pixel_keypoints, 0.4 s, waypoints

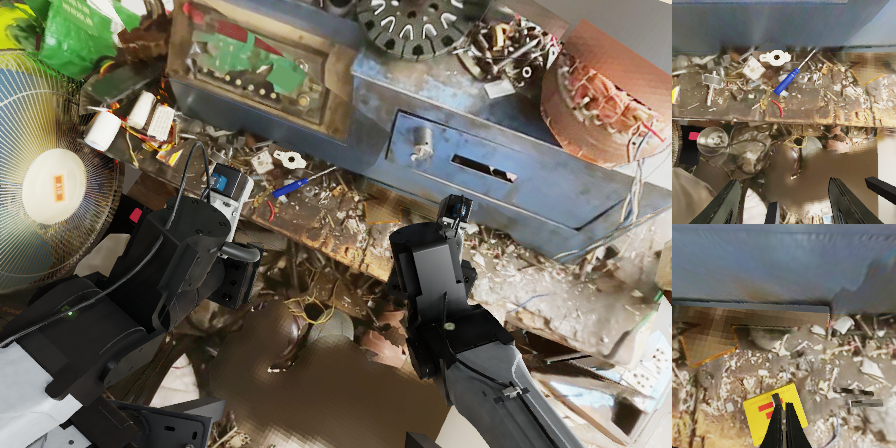R 130 47 680, 13 -31 94, 96 29 -4, 4. L -125 22 588, 22 -29 93, 92 36 -11, 63. Camera 708, 0 -29 -96

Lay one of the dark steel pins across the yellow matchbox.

R596597487571533486585532488 L349584500432546499368507500
